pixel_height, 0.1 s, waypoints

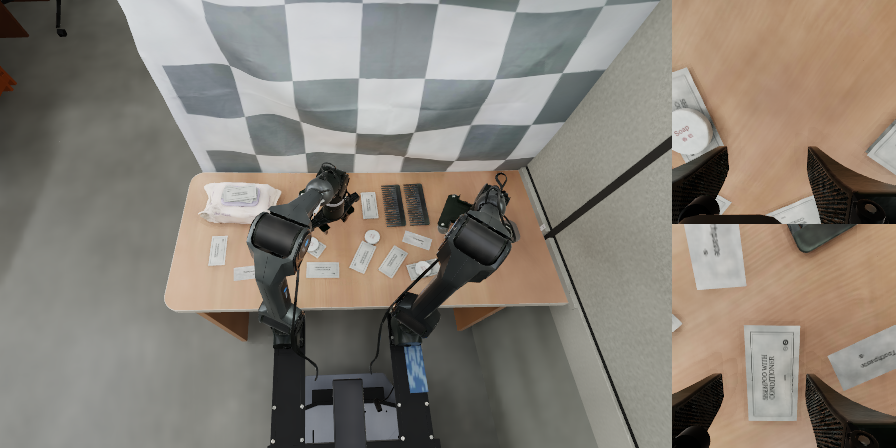R 362 904 414, -1 100 -1, 44 1 90, 61. L -7 883 454, 1 100 -2, 79 0 61, 60. Camera 940, 0 89 46, 100 0 0

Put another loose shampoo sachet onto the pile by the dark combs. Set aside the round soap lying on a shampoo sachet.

R461239036500500500501 L318234053501476501501
